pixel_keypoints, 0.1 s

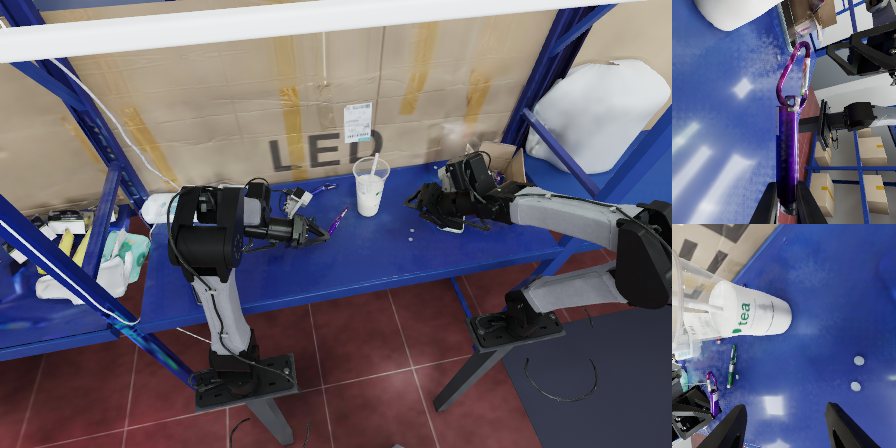R 201 -40 909, -53 3 85, 74 50 45, 56. L -31 31 908, 94 15 31, 34 -27 -90, 14. Camera 815, -1 -62 -79

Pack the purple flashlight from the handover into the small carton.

R609478486558452453571483479 L450505478500499476499504463
